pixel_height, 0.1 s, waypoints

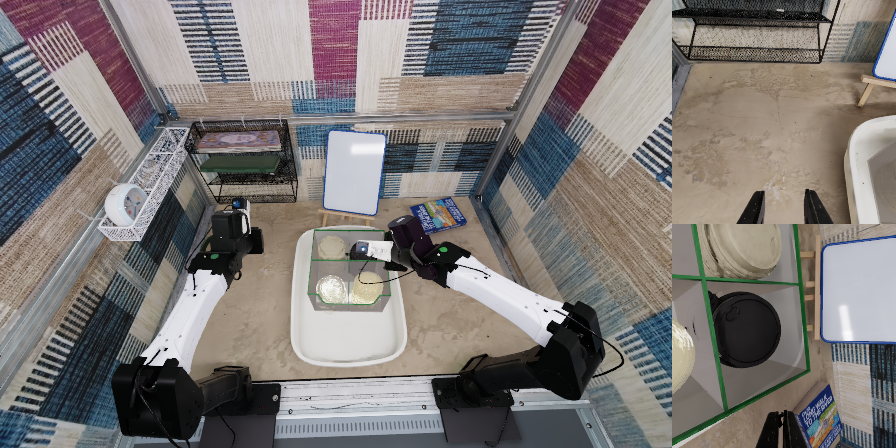R 125 674 478, -29 68 68, 14 -67 73, 0. L -255 642 509, -1 59 81, 100 -1 2, 26. Camera 891, -2 77 64, 100 2 0

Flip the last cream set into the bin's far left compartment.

R389249221497477517500 L252233248500500500501
